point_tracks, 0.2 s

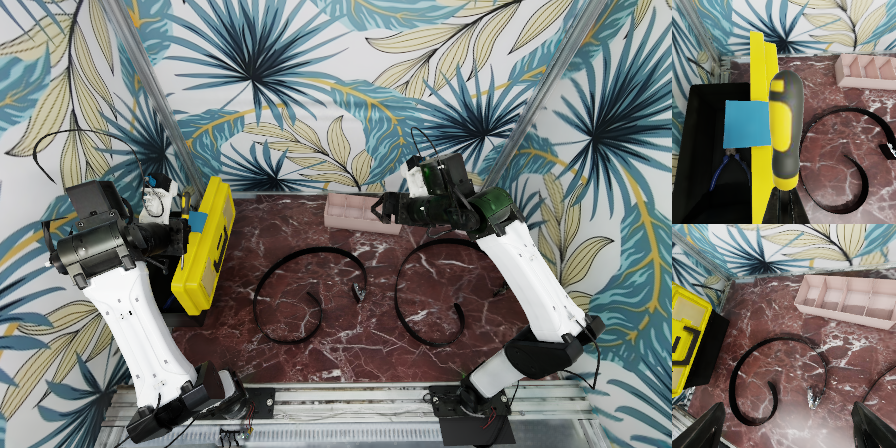R 129 -31 690, -48 -3 88, 87 5 48, 88. L -319 12 619, 9 -14 99, 100 5 -8, 5. Camera 891, 2 -61 -79
0: (429.7, 210.0, 0.585)
1: (372.1, 209.0, 0.664)
2: (408.3, 212.4, 0.716)
10: (143.1, 240.7, 0.501)
11: (190.6, 229.8, 0.618)
12: (179.1, 229.1, 0.620)

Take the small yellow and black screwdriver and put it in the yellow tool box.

0: (431.3, 211.2, 0.585)
1: (373.6, 210.8, 0.665)
2: (410.1, 214.1, 0.716)
10: (128.5, 241.1, 0.503)
11: (169.8, 234.4, 0.624)
12: (160.1, 233.7, 0.622)
